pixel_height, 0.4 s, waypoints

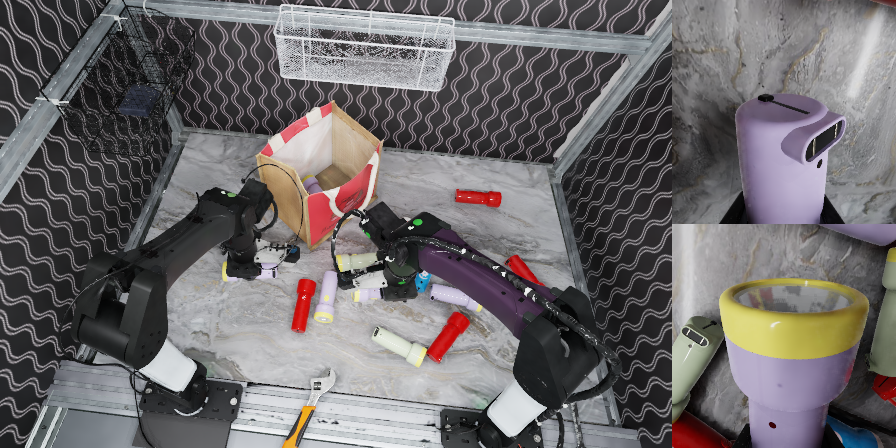R 132 769 318, -4 100 6, -12 -6 99, 36. L -174 792 368, -1 100 -1, 5 -1 -100, 36. Camera 884, 2 85 53, 100 -2 0

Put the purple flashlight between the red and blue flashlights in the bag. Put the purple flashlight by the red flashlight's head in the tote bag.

R378228232522549528476 L250270092500500500477
